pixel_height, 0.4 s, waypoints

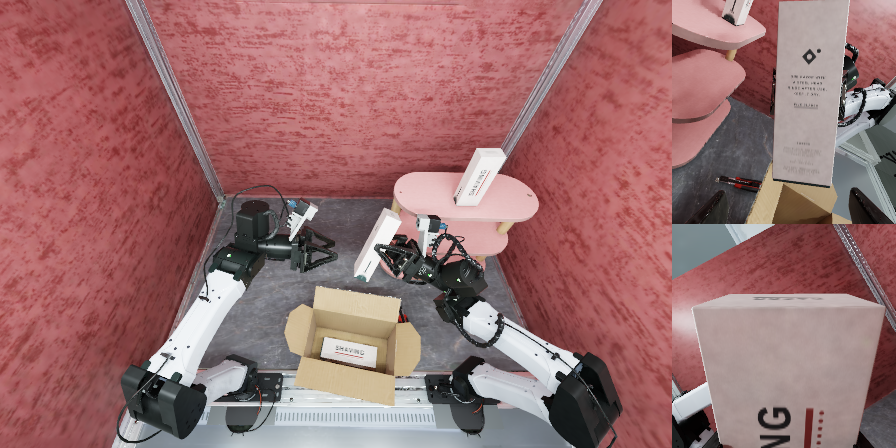R 103 502 354, -88 -37 30, 8 50 86, 55. L -6 530 353, 99 12 1, 7 -53 -84, 71. Camera 899, 1 78 63, 100 -1 0

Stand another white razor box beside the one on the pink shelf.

R426211448508538484496 L301245386510454525501
